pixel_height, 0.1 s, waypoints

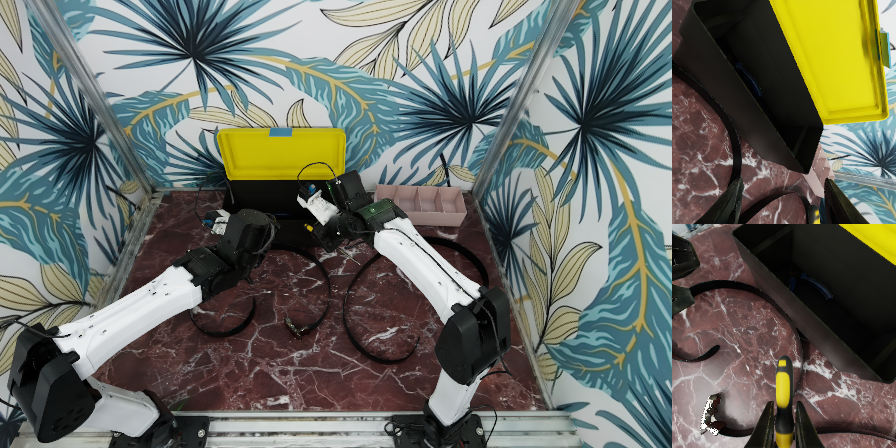R -29 656 489, -50 76 41, 64 1 77, 13. L -154 639 488, 10 50 86, 44 -80 42, 58. Camera 894, 2 79 62, 100 -2 0

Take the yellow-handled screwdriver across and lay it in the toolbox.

R318233238500501500487 L280231269509529469497
